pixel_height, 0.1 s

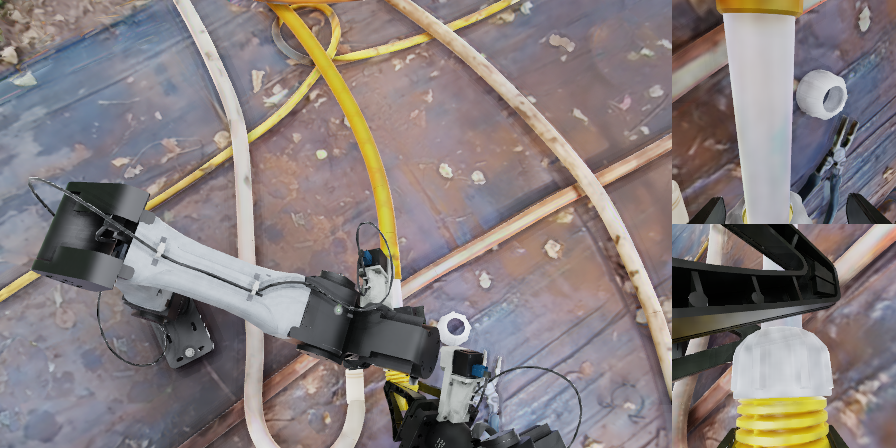R 91 916 40, -49 58 65, 80 60 7, 42. L 90 900 102, 44 89 6, 89 -45 8, 66. Camera 1003, 0 96 29, 100 0 0

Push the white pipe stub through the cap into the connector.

R403388087500500500458 L401359093494506503501
